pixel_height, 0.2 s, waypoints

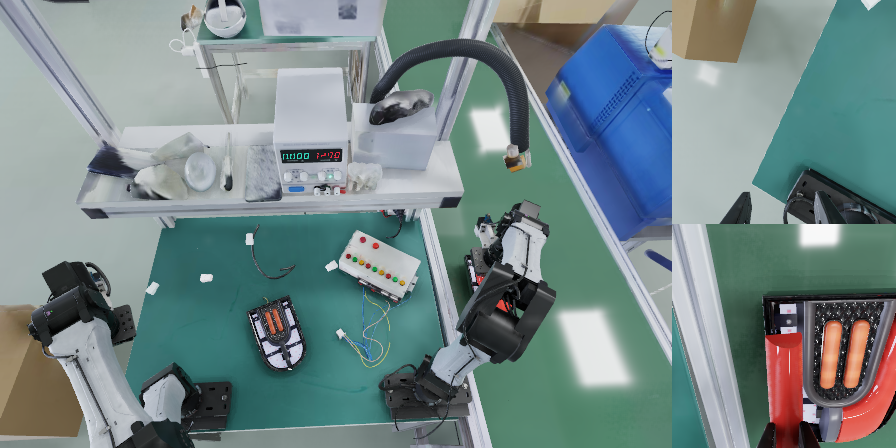R 385 844 388, 2 100 9, 100 -2 1, 15. L -459 762 197, -32 94 6, 86 27 44, 39. Camera 945, 1 85 53, 100 -1 0

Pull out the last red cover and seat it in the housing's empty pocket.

R482270094503500501485 L111337184500500500501
